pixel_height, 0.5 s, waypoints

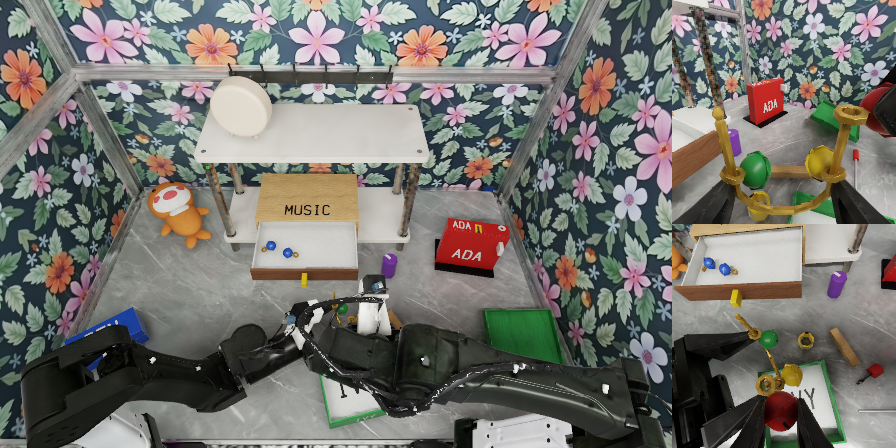R 46 636 294, -16 69 70, 99 15 7, 23. L 9 697 340, 87 1 49, 49 0 -87, 68. Camera 883, 1 76 65, 100 -1 0

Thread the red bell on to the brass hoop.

R359326257504501504490 L338321187500500500489
